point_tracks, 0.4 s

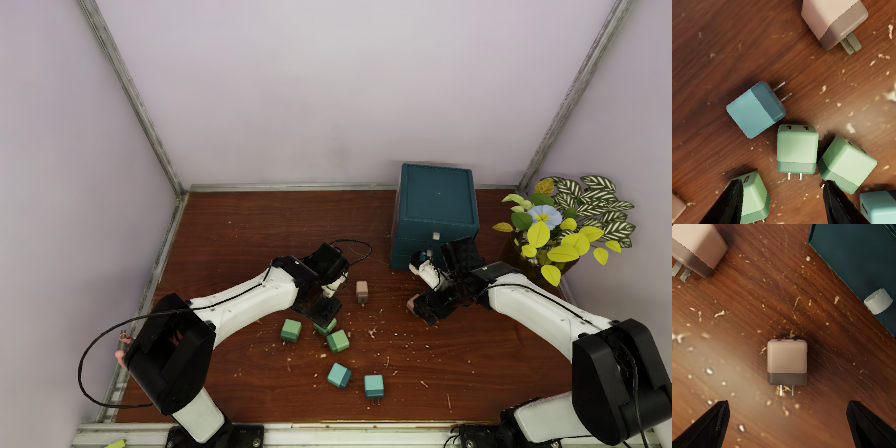R 230 185 892, -25 33 91, 78 -48 39, 82. L -38 206 873, 12 43 89, 81 48 -34, 55. Camera 893, 0 -63 -78
0: (457.3, 292.0, 0.783)
1: (415.6, 312.1, 0.872)
2: (444.3, 288.3, 0.912)
10: (310.7, 297.4, 0.766)
11: (332.6, 318.9, 0.861)
12: (307.7, 301.5, 0.886)

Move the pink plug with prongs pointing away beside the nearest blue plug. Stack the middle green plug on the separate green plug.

0: (457.2, 292.1, 0.783)
1: (415.6, 311.9, 0.872)
2: (444.1, 288.3, 0.912)
10: (315.5, 296.6, 0.765)
11: (336.9, 321.8, 0.854)
12: (312.8, 303.7, 0.883)
